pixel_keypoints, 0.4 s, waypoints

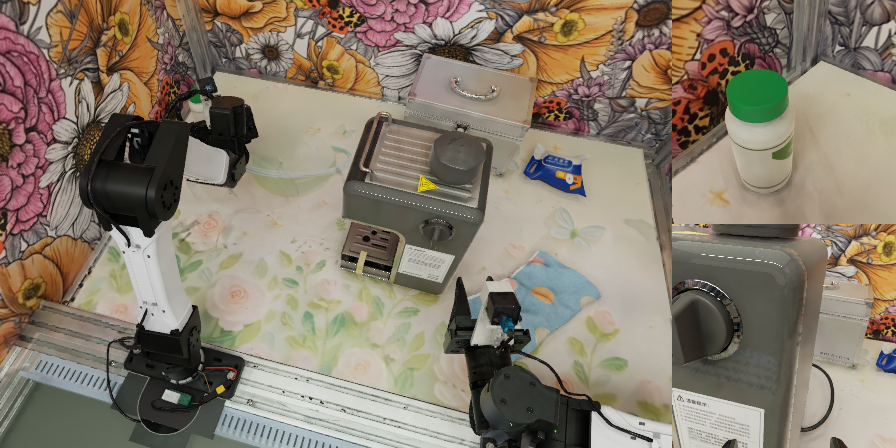R 202 92 623, 2 -83 56, 100 -1 -4, 41. L -260 -226 938, -38 -54 75, 92 -34 22, 96. Camera 771, 1 -54 -84

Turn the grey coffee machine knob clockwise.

R627715461584588457623582467 L391369518399328517349355509
